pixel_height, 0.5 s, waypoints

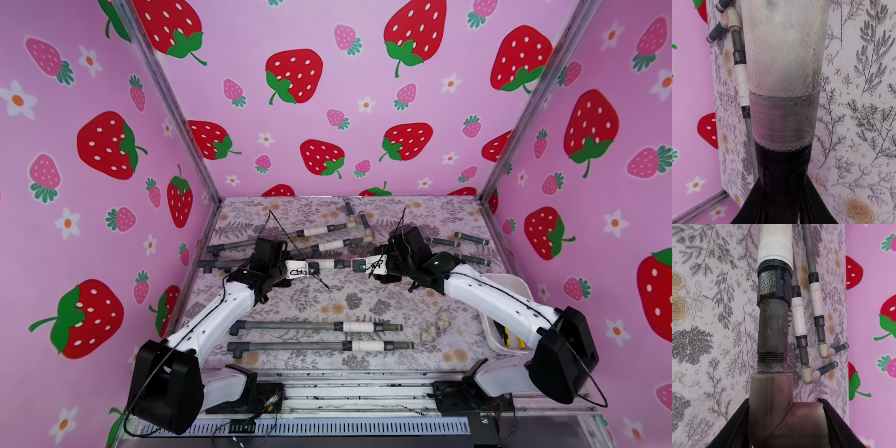R 92 708 449, -52 68 53, -1 -62 79, 45. L -155 753 469, 19 74 65, 2 66 -75, 22. Camera 894, -1 77 64, 100 2 0

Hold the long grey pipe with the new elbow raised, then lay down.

R372256201503503505455 L290253171542497499478
